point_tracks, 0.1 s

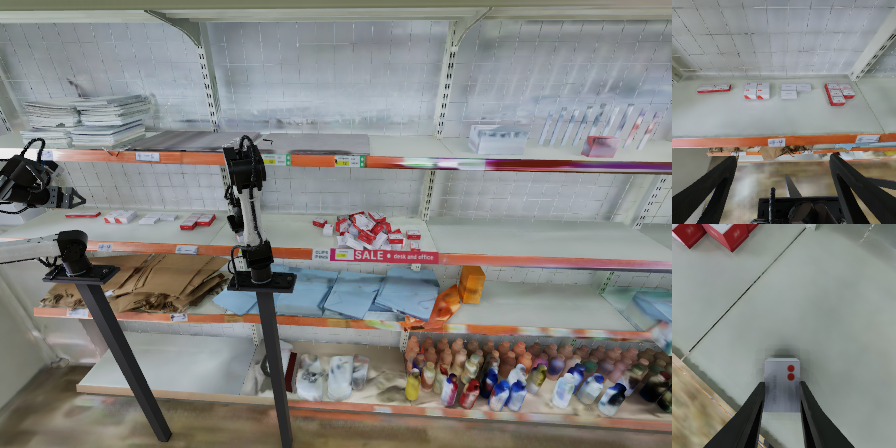R -383 29 1230, -32 52 79, 81 -28 51, 35. L -893 -78 1018, 7 7 99, 100 2 -7, 94. Camera 666, 0 -87 -49
0: (243.6, 214.9, 1.135)
1: (234.5, 233.1, 1.216)
2: (247.8, 229.2, 1.244)
10: (30.1, 194.5, 0.899)
11: (84.5, 200.8, 1.014)
12: (52.8, 200.2, 1.022)

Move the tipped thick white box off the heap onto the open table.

0: (243.3, 216.1, 1.145)
1: (234.0, 233.1, 1.227)
2: (246.8, 229.4, 1.254)
10: (30.1, 194.5, 0.899)
11: (84.5, 200.8, 1.014)
12: (52.7, 200.2, 1.022)
